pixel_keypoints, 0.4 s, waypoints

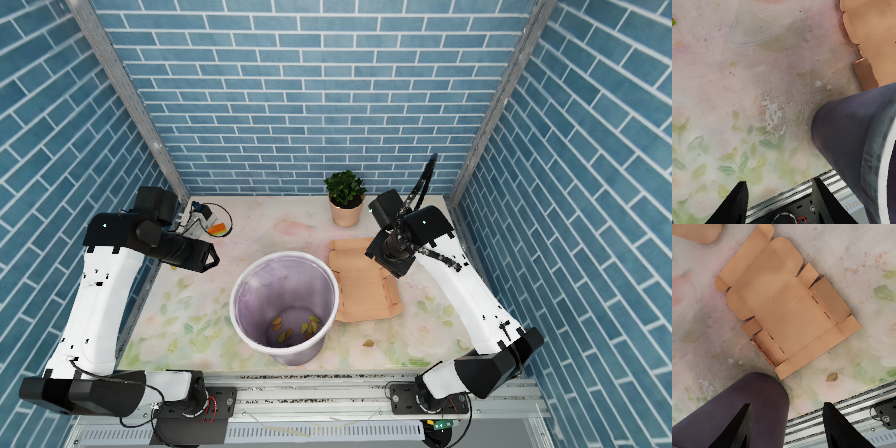R 118 94 724, -11 36 93, 81 58 -13, 49. L -313 87 696, 23 32 92, 95 15 -29, 43. Camera 883, 2 -64 -77

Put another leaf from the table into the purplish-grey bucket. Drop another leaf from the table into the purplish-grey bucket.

R596520660575529643593559622 L325518679363544657339545637
